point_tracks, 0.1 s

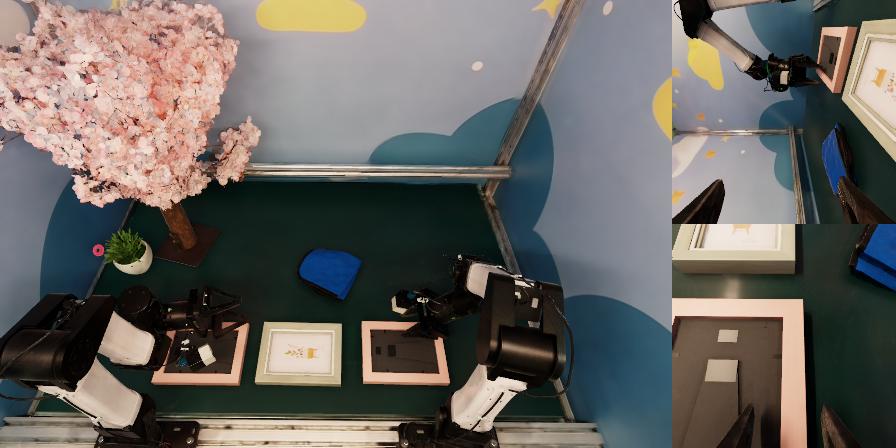R 169 240 874, -68 47 57, 2 -76 65, 48. L -207 183 772, 99 -7 7, -1 65 76, 83. Camera 868, 0 -64 -77
0: (449.3, 307.0, 0.806)
1: (408.3, 337.9, 0.852)
2: (405.1, 311.1, 0.897)
10: (180.0, 315.6, 0.763)
11: (242.7, 321.2, 0.811)
12: (233.0, 298.5, 0.732)

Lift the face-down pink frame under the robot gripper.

0: (449.0, 308.9, 0.816)
1: (408.2, 338.5, 0.864)
2: (405.6, 311.7, 0.908)
10: (180.0, 315.7, 0.763)
11: (242.7, 321.4, 0.811)
12: (232.9, 298.6, 0.732)
